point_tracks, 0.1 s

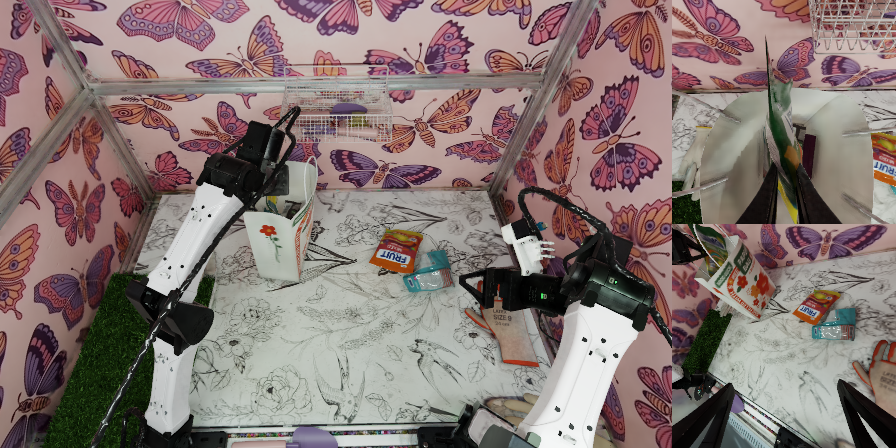R 270 101 667, -53 -7 85, 85 1 53, 94. L -149 -100 843, 1 -10 100, 100 0 -1, 16. Camera 898, 0 -63 -78
0: (549.1, 293.6, 0.565)
1: (461.8, 280.9, 0.637)
2: (501.2, 276.8, 0.697)
10: (260.5, 179.6, 0.723)
11: (279.5, 180.9, 0.842)
12: (264.1, 180.9, 0.843)

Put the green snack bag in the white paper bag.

0: (549.1, 293.6, 0.565)
1: (461.7, 280.9, 0.637)
2: (501.0, 276.7, 0.697)
10: (261.7, 186.9, 0.749)
11: (278.6, 194.0, 0.869)
12: (265.9, 192.9, 0.869)
